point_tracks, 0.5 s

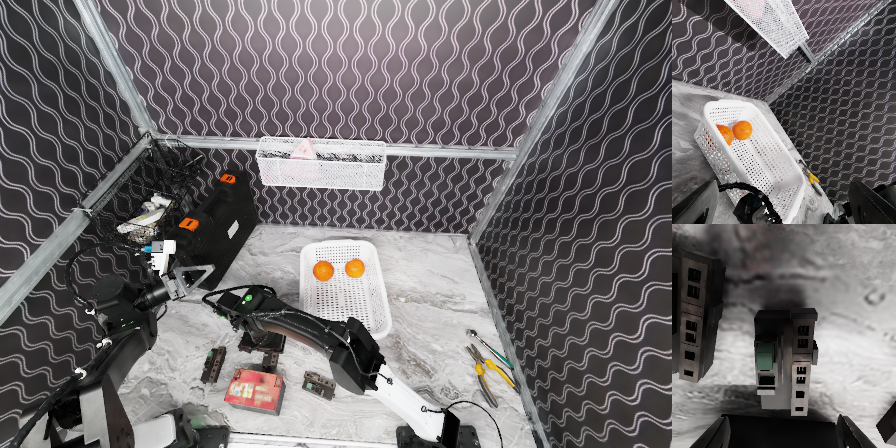R -189 344 787, -3 68 73, 100 6 -2, 65. L -318 113 697, 84 -40 37, 36 -12 -93, 81. Camera 884, 1 -68 -73
0: (261.2, 329.3, 0.699)
1: (253.3, 345.8, 0.788)
2: (283.5, 348.1, 0.786)
10: (156.0, 293.3, 0.653)
11: (206.5, 270.2, 0.650)
12: (209.2, 268.8, 0.744)

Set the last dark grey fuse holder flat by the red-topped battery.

0: (260.4, 321.0, 0.654)
1: (246.5, 337.1, 0.741)
2: (282.4, 340.9, 0.745)
10: (156.0, 293.4, 0.653)
11: (206.5, 270.3, 0.650)
12: (209.3, 268.9, 0.744)
